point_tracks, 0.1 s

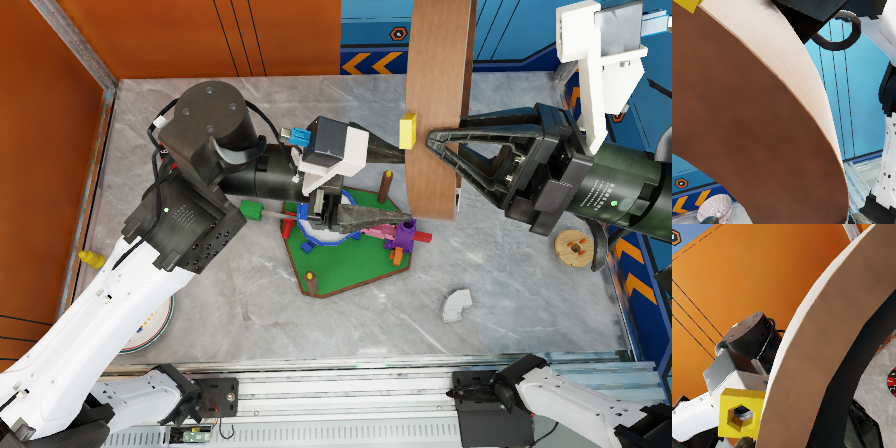R 87 -69 315, -94 -30 16, 31 -54 78, 18. L 67 -38 399, 99 12 -5, -12 98 -16, 56. Camera 837, 0 -36 -93
0: (603.3, 180.7, 0.296)
1: (443.2, 146.7, 0.300)
2: (447.5, 128.9, 0.329)
10: (284.8, 173.0, 0.405)
11: (398.5, 223.4, 0.392)
12: (405.9, 150.4, 0.405)

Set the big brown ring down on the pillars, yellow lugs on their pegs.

0: (603.3, 180.7, 0.296)
1: (444.3, 142.2, 0.307)
2: (446.6, 132.8, 0.323)
10: (264.3, 172.5, 0.407)
11: (376.0, 223.9, 0.394)
12: (385.0, 151.5, 0.407)
